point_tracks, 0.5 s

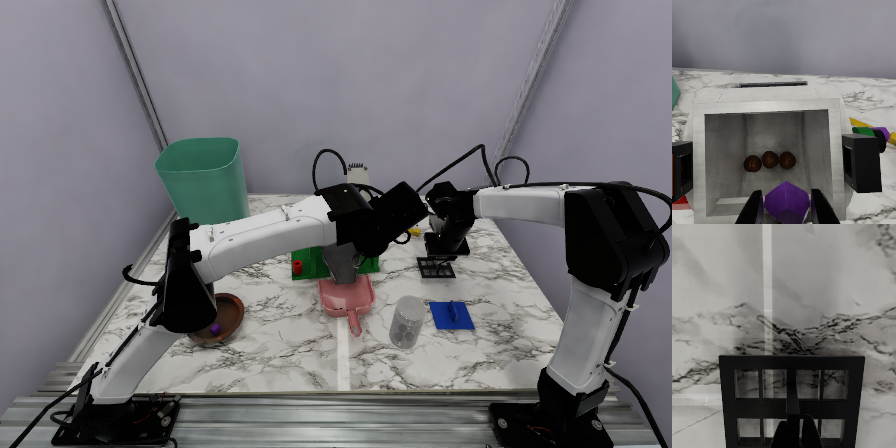R 281 99 796, 0 59 80, 100 0 0, 6. L 37 -24 643, -10 -26 96, 99 -6 9, 26. Camera 636, 1 -77 -64
0: (452.1, 235.7, 0.700)
1: (433.3, 260.1, 0.796)
2: (442.7, 260.1, 0.796)
10: (362.7, 228.2, 0.528)
11: (362.5, 212.7, 0.645)
12: (342.3, 214.0, 0.641)

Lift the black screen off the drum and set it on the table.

0: (451.1, 242.4, 0.711)
1: (432.4, 266.3, 0.806)
2: (439.5, 266.3, 0.807)
10: (358.0, 220.0, 0.552)
11: (352.5, 205.9, 0.667)
12: (343.9, 206.6, 0.665)
